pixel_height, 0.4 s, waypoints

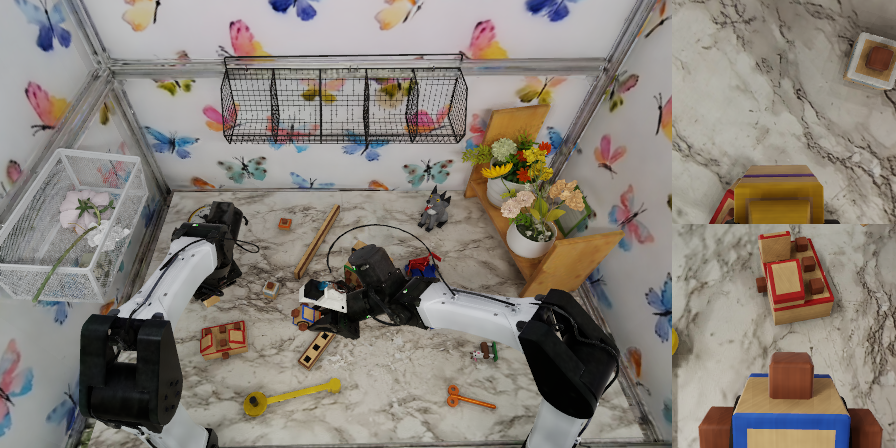R -45 741 375, -82 57 0, 0 0 100, 31. L -274 738 451, -34 92 21, 74 13 66, 31. Camera 867, 0 76 65, 100 0 0

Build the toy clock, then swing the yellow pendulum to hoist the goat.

R314320126500500500484 L212310170522555492485
